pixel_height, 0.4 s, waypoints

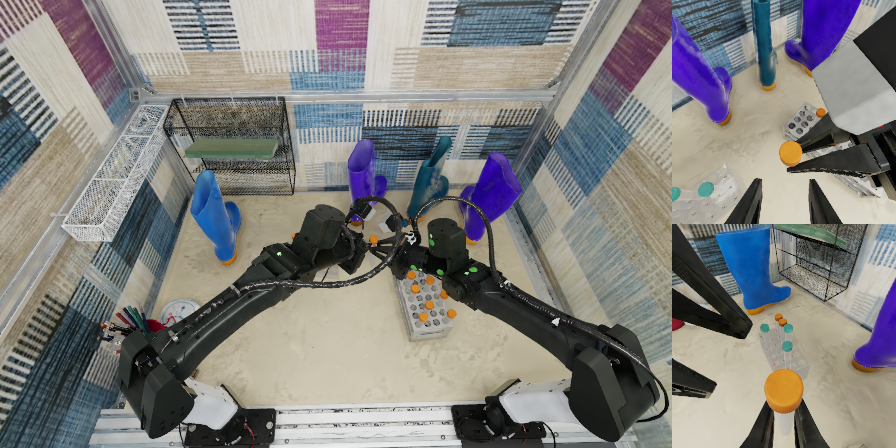R 90 658 452, -79 36 50, 55 2 84, 14. L 53 607 435, 60 53 60, 71 -1 -70, 31. Camera 889, -1 78 62, 100 1 0

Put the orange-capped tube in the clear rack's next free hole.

R372245245506492505493 L369234287505499498499
